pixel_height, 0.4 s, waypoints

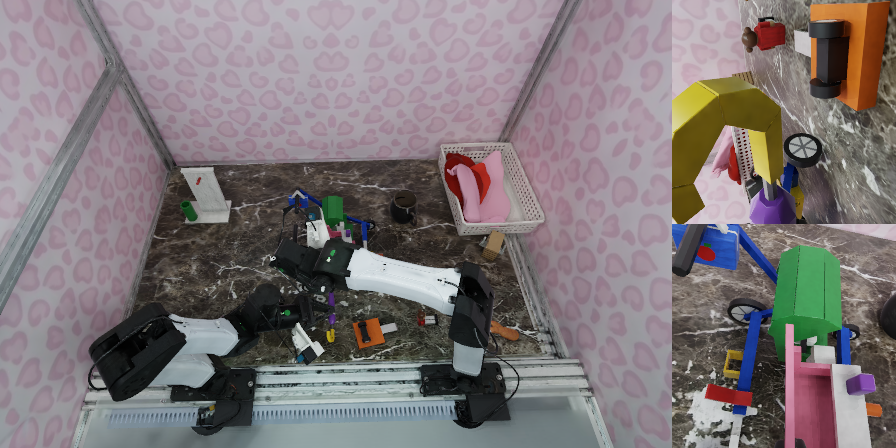R -24 756 447, 5 61 79, 98 -20 9, 4. L -20 888 328, 91 33 24, -33 94 -4, 15. Camera 986, 0 83 55, 100 0 0

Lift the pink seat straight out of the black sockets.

R338257222499461481496 L304292126474490493485
